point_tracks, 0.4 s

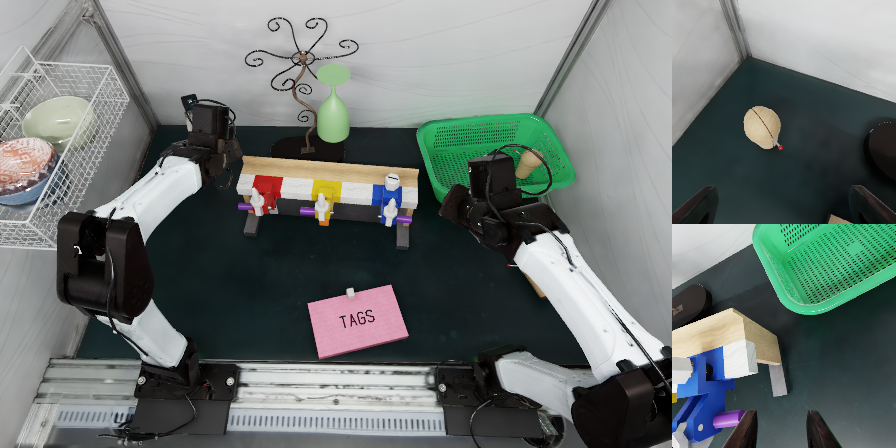R 242 -41 785, -6 -20 98, 90 41 14, 34. L -296 -175 884, -35 -30 89, 91 -34 25, 87. Camera 861, 0 -54 -84
0: (480.1, 214.1, 0.668)
1: (443.6, 198.4, 0.781)
2: (466.5, 209.6, 0.789)
10: (209.7, 154.9, 0.778)
11: (229.3, 140.6, 0.897)
12: (182.8, 154.1, 0.871)

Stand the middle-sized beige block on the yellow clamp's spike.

0: (480.1, 214.2, 0.668)
1: (443.5, 198.3, 0.781)
2: (466.6, 209.6, 0.789)
10: (203.4, 153.4, 0.817)
11: (221.0, 140.6, 0.937)
12: (177.0, 156.6, 0.909)
